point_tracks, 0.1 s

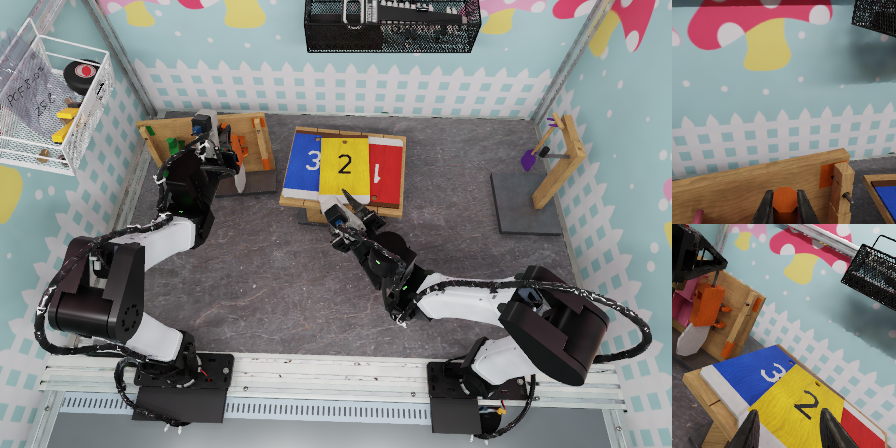R 5 -47 813, -47 -78 42, 78 -59 -22, 37. L -241 -202 884, 16 -86 48, 99 14 -7, 14. Camera 922, 0 -48 -87
0: (368.9, 249.1, 0.762)
1: (327.5, 208.9, 0.819)
2: (350.0, 191.7, 0.806)
10: (207.0, 175.0, 0.826)
11: (231.9, 131.4, 0.883)
12: (216.8, 129.4, 0.885)

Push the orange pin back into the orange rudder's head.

0: (368.9, 249.1, 0.762)
1: (327.5, 209.1, 0.819)
2: (349.9, 191.8, 0.806)
10: (207.8, 176.4, 0.831)
11: (232.0, 132.6, 0.887)
12: (217.8, 130.7, 0.889)
